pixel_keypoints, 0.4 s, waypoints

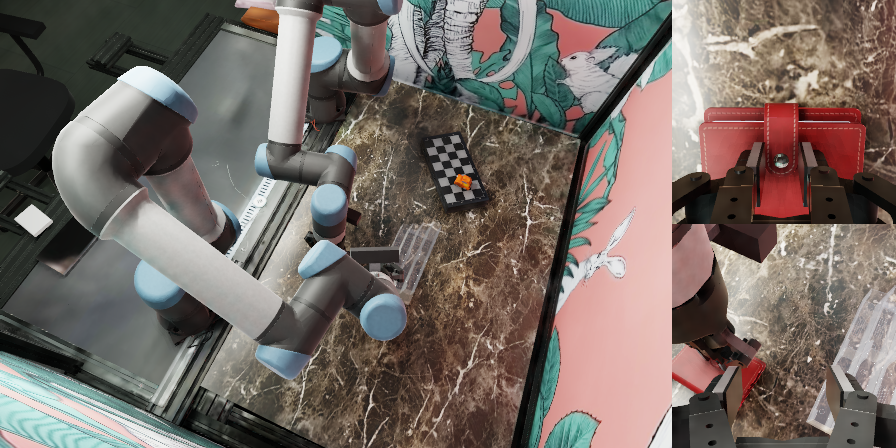R 70 92 1026, -3 -22 98, 100 -3 2, 49. L -18 88 1192, -1 46 89, 88 42 -21, 20. Camera 1135, 0 -46 -89

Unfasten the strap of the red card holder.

R537588500517562500544560500 L496519499501551501493546498
